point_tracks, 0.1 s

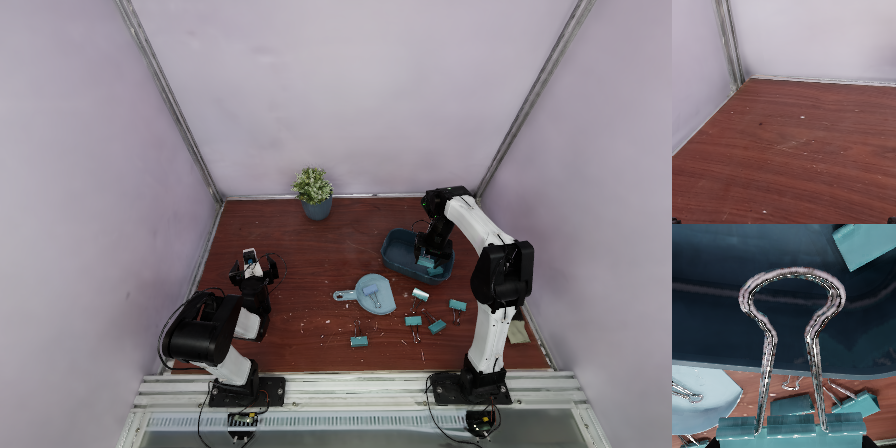R 288 122 864, -8 79 61, 94 26 -21, 50. L -273 120 886, -33 -64 69, 94 -20 27, 87. Camera 874, -1 -64 -77
0: (437.8, 233.5, 0.791)
1: (415.1, 259.1, 0.871)
2: (437.2, 265.5, 0.856)
10: (257.4, 290.3, 0.803)
11: (269.2, 256.8, 0.901)
12: (235.8, 264.3, 0.872)

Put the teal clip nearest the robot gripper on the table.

0: (437.7, 233.0, 0.785)
1: (415.6, 258.8, 0.866)
2: (436.2, 264.5, 0.854)
